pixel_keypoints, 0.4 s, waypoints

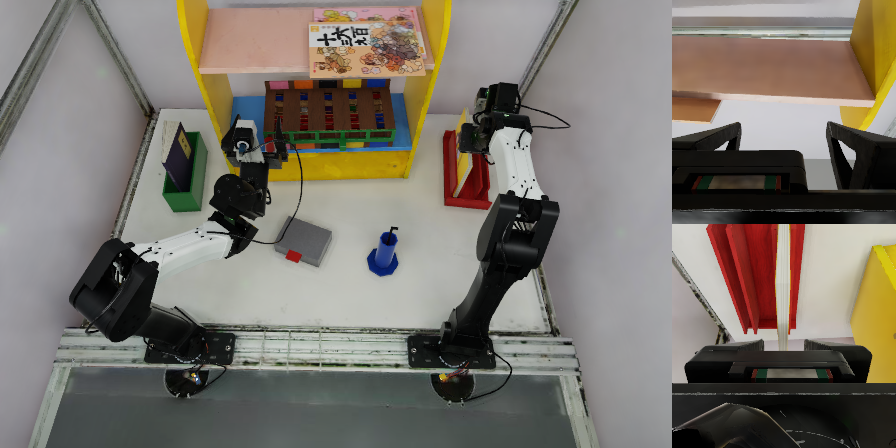R 349 -207 1017, 6 -9 99, -99 -10 5, 38. L -159 -208 816, 5 -98 17, -100 -5 0, 79. Camera 969, 1 -49 -87

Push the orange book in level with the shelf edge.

R650367505645378505625376504 L492404494466313464519313466
